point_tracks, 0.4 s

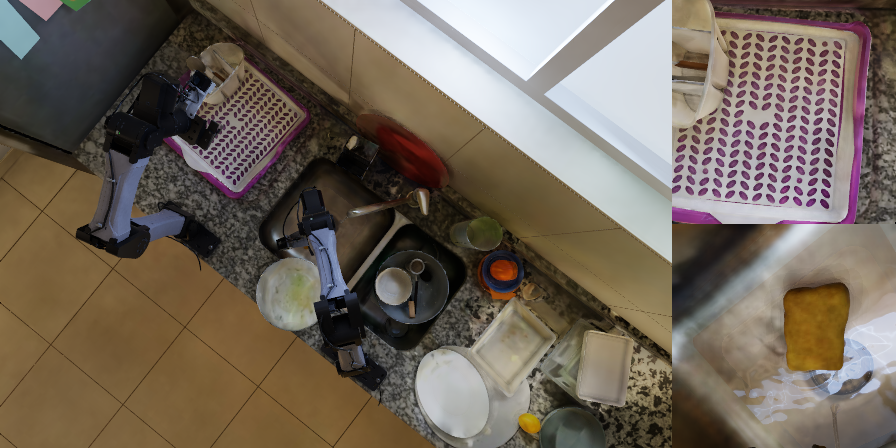R -56 45 1304, -8 18 98, -26 -95 16, 25. L -309 -250 1035, 29 -32 90, 81 59 -5, 92. Camera 1473, 0 -7 -100
0: (318.4, 232.7, 1.187)
1: (318.8, 246.7, 1.301)
2: (315.0, 232.1, 1.308)
10: (170.5, 122.7, 0.927)
11: (222.1, 130.4, 1.032)
12: (183.9, 102.8, 1.038)

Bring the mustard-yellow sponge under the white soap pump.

0: (320.2, 229.6, 1.239)
1: (317.3, 241.5, 1.355)
2: (313.2, 227.1, 1.358)
10: (170.5, 122.7, 0.927)
11: (222.1, 130.4, 1.031)
12: (183.9, 102.8, 1.038)
